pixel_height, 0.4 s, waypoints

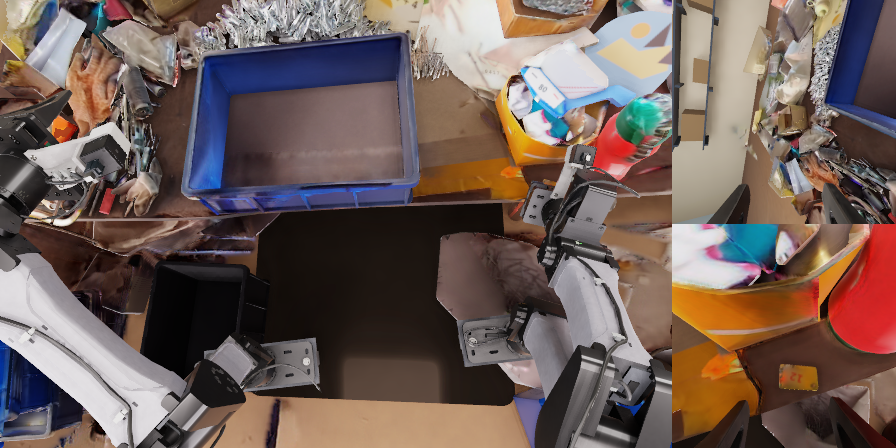R 303 827 272, 18 72 66, 96 1 -27, 61. L -360 457 263, 20 41 89, 20 87 -44, 51. Camera 873, -11 96 26, 99 11 0

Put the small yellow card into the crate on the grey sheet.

R557187047505500498499 L079118415500500500501
